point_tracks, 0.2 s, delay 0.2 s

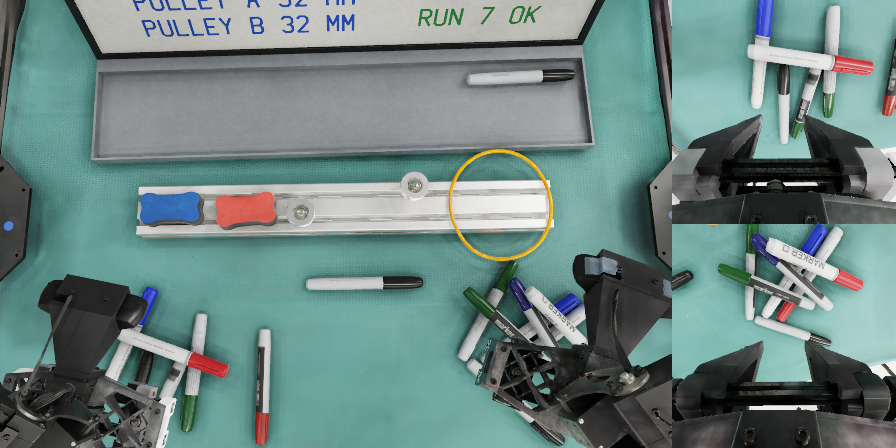R 203 164 565, -1 19 98, 94 34 -6, 46. L -234 189 593, -1 19 98, 98 19 -3, 45. Camera 681, -1 -20 -98
0: (588.3, 398.9, 0.447)
1: (503.8, 372.6, 0.567)
2: (565.8, 395.9, 0.563)
10: (65.3, 417.7, 0.475)
11: (147.7, 406.1, 0.592)
12: (88.9, 393.8, 0.594)

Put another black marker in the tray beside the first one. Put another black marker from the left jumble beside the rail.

0: (578.2, 418.5, 0.465)
1: (500.5, 391.7, 0.585)
2: (562.7, 409.4, 0.581)
10: (65.3, 417.7, 0.475)
11: (148.0, 406.2, 0.592)
12: (88.6, 393.8, 0.594)
